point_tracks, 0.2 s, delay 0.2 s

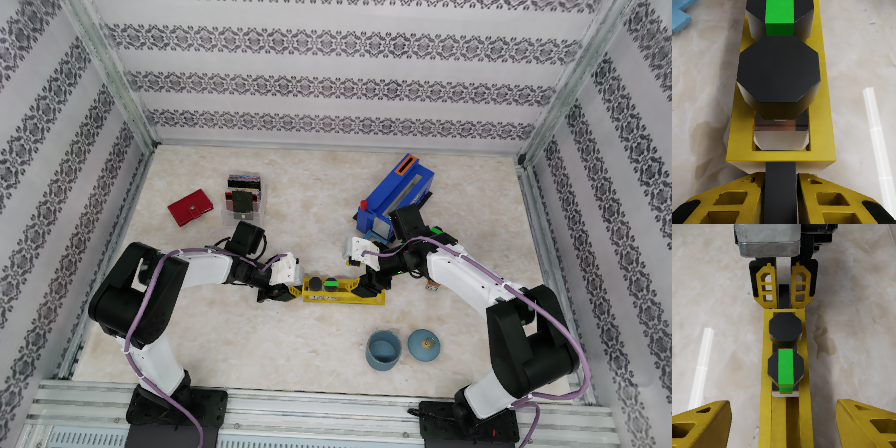R 33 113 910, -77 31 56, 4 -85 52, 50. L -94 157 994, 75 37 54, -4 85 -53, 12. Camera 954, 1 -53 -85
0: (397.4, 260.8, 0.843)
1: (350.7, 289.7, 0.892)
2: (351.3, 260.7, 0.928)
10: (254.5, 273.6, 0.928)
11: (296.5, 295.1, 0.985)
12: (297.7, 282.8, 1.002)

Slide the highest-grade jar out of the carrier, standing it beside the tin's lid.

0: (387.4, 265.0, 0.868)
1: (342.5, 292.7, 0.916)
2: (343.5, 264.2, 0.953)
10: (254.4, 274.1, 0.928)
11: (296.3, 293.5, 0.989)
12: (297.0, 285.8, 1.000)
